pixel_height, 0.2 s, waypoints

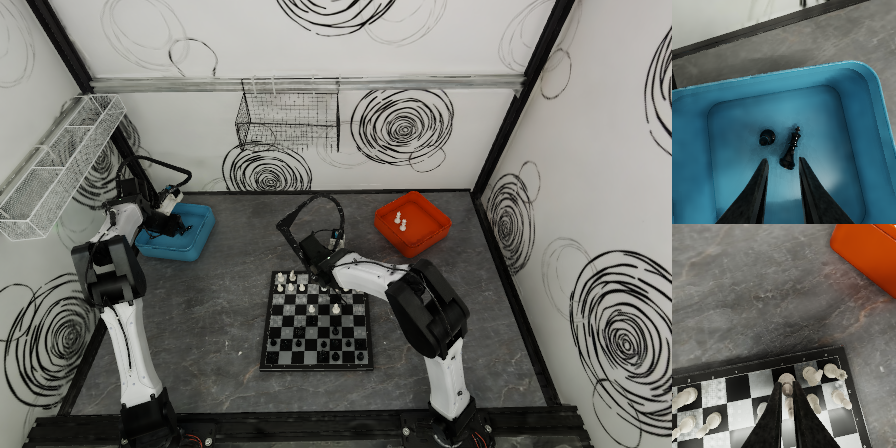R 1 833 516, 10 82 56, 99 -1 -16, 10. L -503 853 697, 14 86 49, 96 1 -29, 31. Camera 896, 0 77 64, 100 0 0

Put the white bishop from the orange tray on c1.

R335274054501500501496 L179231025498500500501
